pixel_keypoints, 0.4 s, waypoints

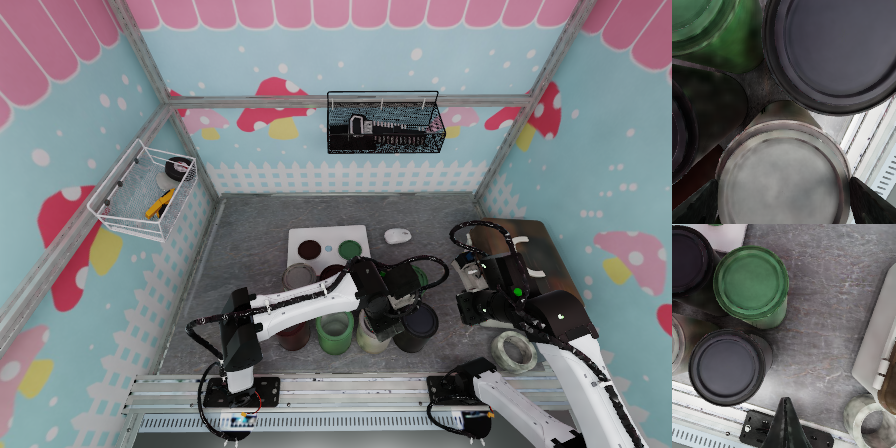R 302 186 668, -14 19 97, 95 -24 19, 0. L 119 243 724, 24 53 81, 38 72 -58, 88. Camera 878, 0 -63 -78

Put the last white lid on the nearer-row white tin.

R658621500 L539619506553666509536614502
